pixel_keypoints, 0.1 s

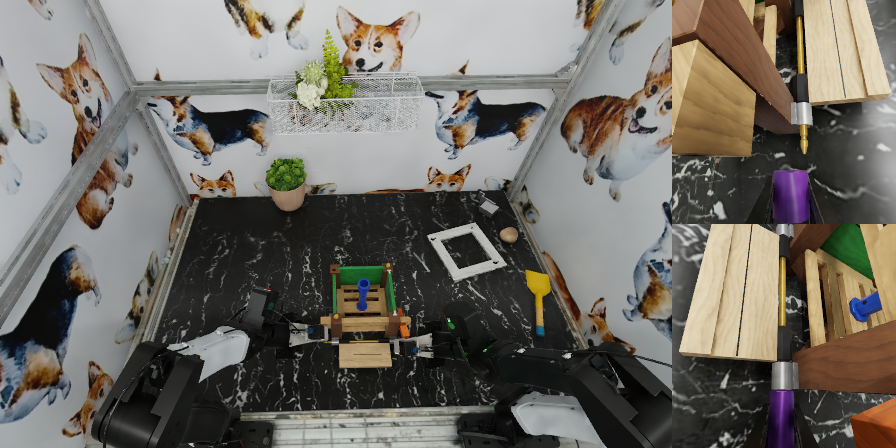R 174 295 874, -70 15 70, -2 -98 19, 16. L -59 286 872, 71 27 65, 3 91 -40, 22. Camera 891, -1 -64 -76

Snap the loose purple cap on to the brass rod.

R612681500569680502568668498 L438671503476682508476670499
